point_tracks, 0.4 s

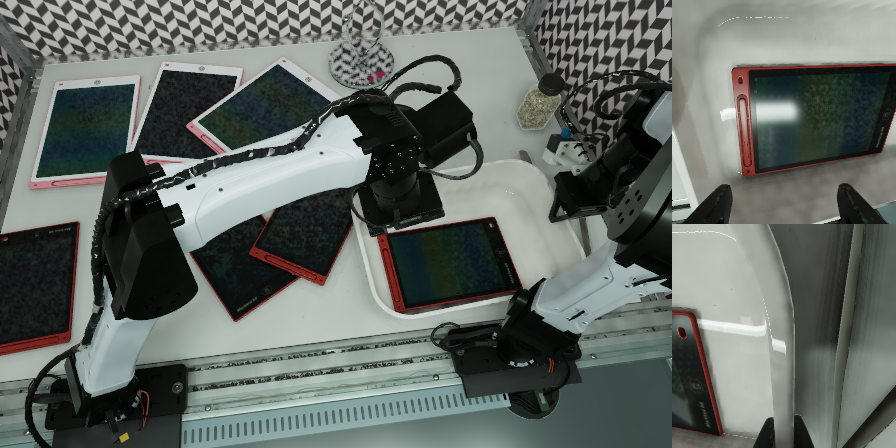R 378 -14 733, -18 49 86, 97 -8 25, 8. L 103 -3 645, 24 38 90, 95 -29 -13, 58. Camera 704, 0 -46 -89
0: (608.3, 174.9, 0.631)
1: (550.8, 216.6, 0.730)
2: (564.7, 215.3, 0.737)
10: (396.0, 185.4, 0.538)
11: (430.1, 214.4, 0.640)
12: (379.9, 229.4, 0.650)

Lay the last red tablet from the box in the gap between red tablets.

0: (601.5, 182.5, 0.638)
1: (543.8, 223.9, 0.734)
2: (553.5, 224.4, 0.739)
10: (404.6, 196.8, 0.541)
11: (434.7, 221.8, 0.646)
12: (384.3, 236.9, 0.654)
